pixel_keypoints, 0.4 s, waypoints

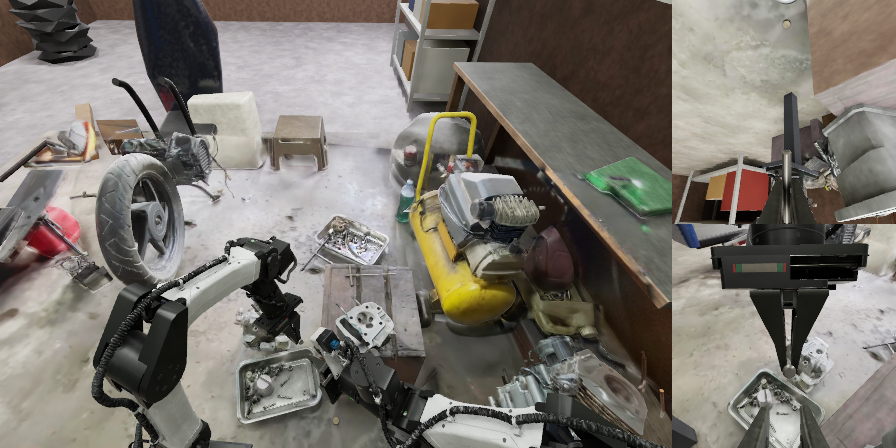R -45 278 673, -73 -20 66, 64 -54 54, 20. L -94 261 720, 40 84 38, 64 -55 54, 5. Camera 1118, 1 -70 -71

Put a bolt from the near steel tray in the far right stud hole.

R522738500472706497486681503 L434613490461669486456677490
